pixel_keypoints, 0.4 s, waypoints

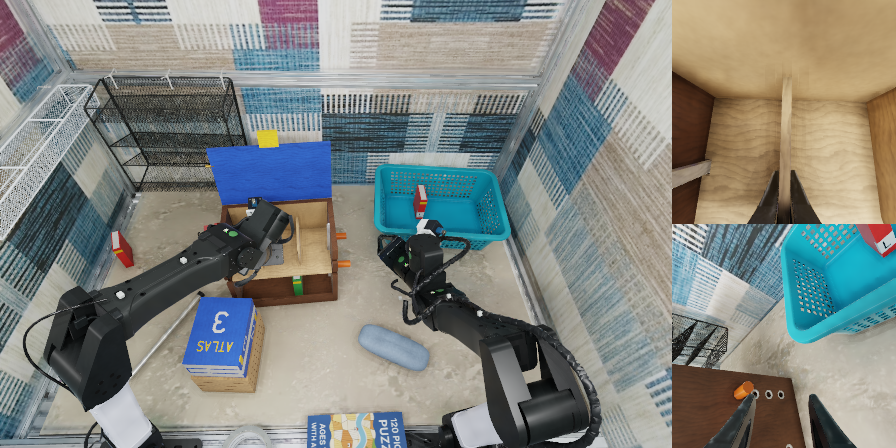R 123 48 902, -31 -42 85, 63 58 52, 40. L -169 59 877, -7 2 100, 99 -8 7, 6. Camera 876, 0 -63 -78

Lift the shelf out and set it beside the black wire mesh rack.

R556634467527560434526588453 L416525460429526465420526465
